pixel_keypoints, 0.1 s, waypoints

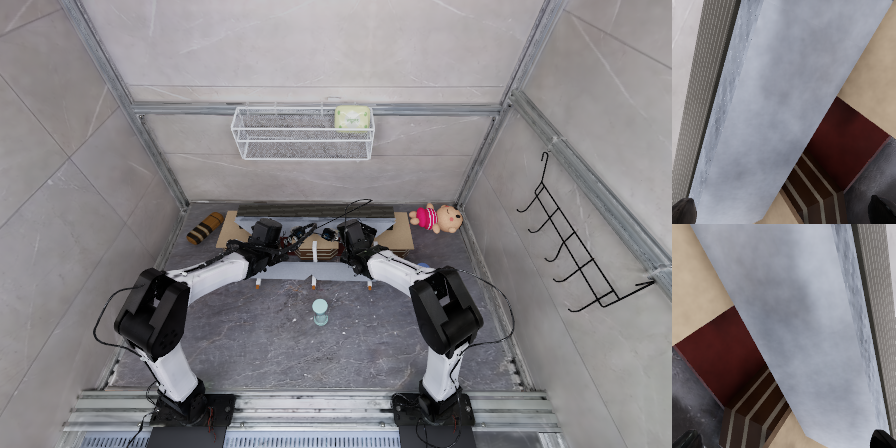R 73 53 959, 7 -20 98, 38 -90 -22, 89. L -204 44 958, -2 -23 97, 36 90 22, 89. Camera 888, 0 -65 -76

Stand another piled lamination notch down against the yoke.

R523539475518565465529512496 L428539477439564468429511498
